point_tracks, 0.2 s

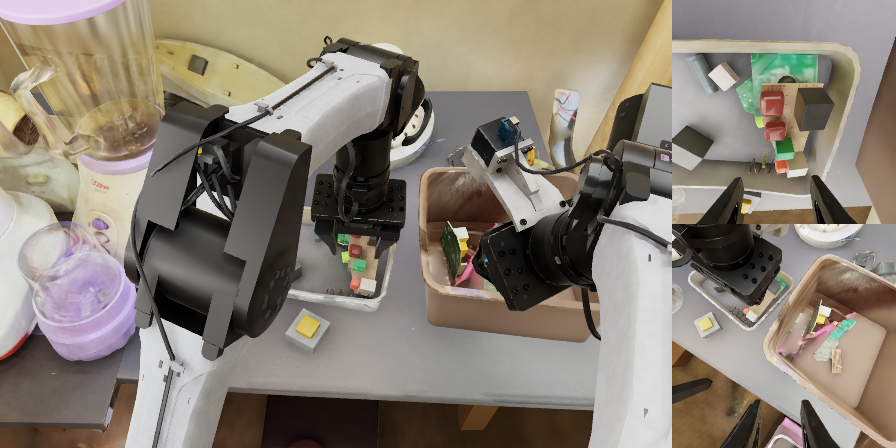R 151 33 577, -27 13 95, 88 -36 30, 29. L 25 28 738, -2 66 75, 100 9 -5, 48. Camera 665, 0 -62 -78
0: (578.8, 246.2, 0.462)
1: (474.6, 268.9, 0.569)
2: (516.5, 249.1, 0.584)
10: (361.6, 175.6, 0.648)
11: (384.5, 249.4, 0.736)
12: (328.2, 244.5, 0.740)

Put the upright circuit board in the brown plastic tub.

0: (578.9, 246.3, 0.462)
1: (474.7, 268.8, 0.569)
2: (516.6, 248.9, 0.584)
10: (371.0, 174.5, 0.655)
11: (391.8, 244.7, 0.747)
12: (335.4, 240.8, 0.748)
